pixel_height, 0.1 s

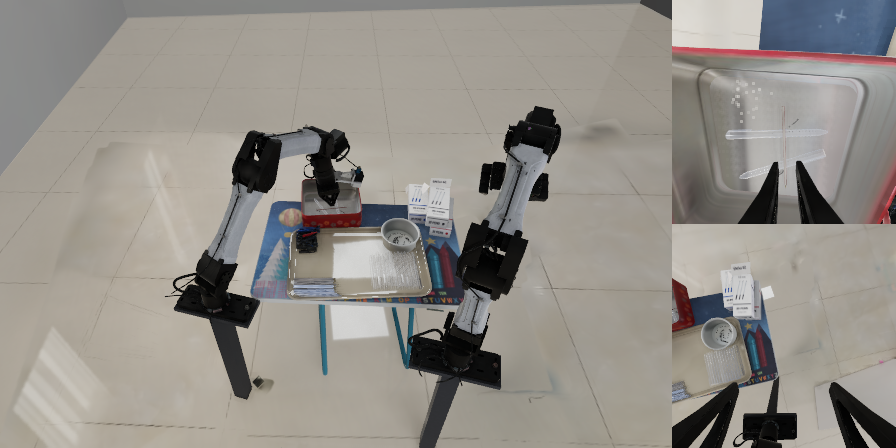R 398 641 796, 14 87 46, 97 -2 -26, 95. L -17 902 1083, 16 99 6, 14 4 -99, 19. Camera 953, 0 68 73, 100 0 0

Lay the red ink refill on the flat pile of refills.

R508193311 L331202044499499498501
